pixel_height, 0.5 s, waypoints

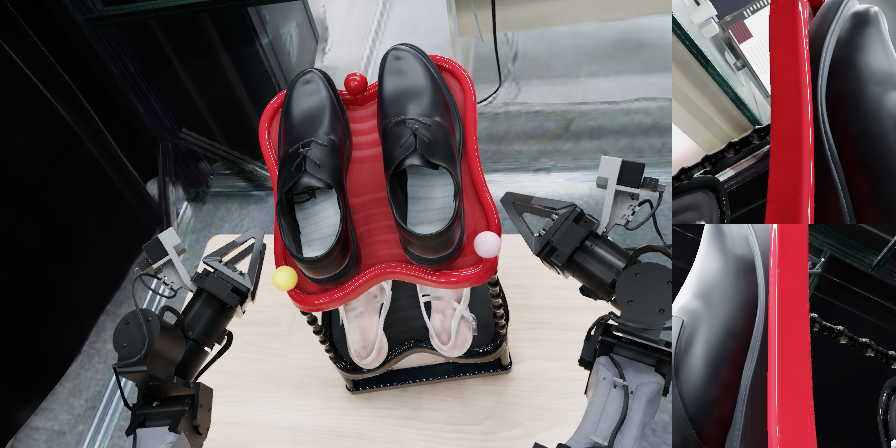R 60 578 458, -64 -19 74, 19 90 40, 57. L -270 571 466, 56 -13 82, 34 -86 -37, 58. Camera 924, -21 75 62, 96 27 0

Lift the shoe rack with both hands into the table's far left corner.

R490188351500500500499 L275216361499501501499
